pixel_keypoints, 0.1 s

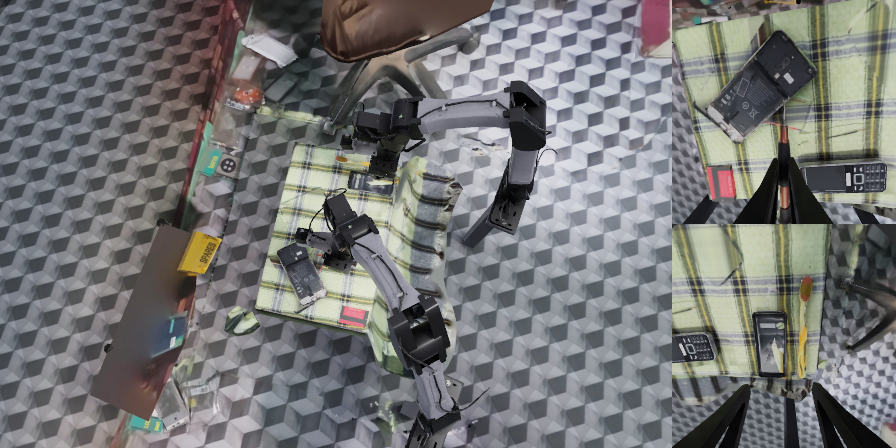R 112 -153 1305, -14 28 95, 21 -93 31, 68. L -9 84 1262, -27 30 92, 27 -89 37, 11. Camera 1296, 0 -30 -95

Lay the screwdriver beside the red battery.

R554382500540437499546388501 L524558486506578480508590483
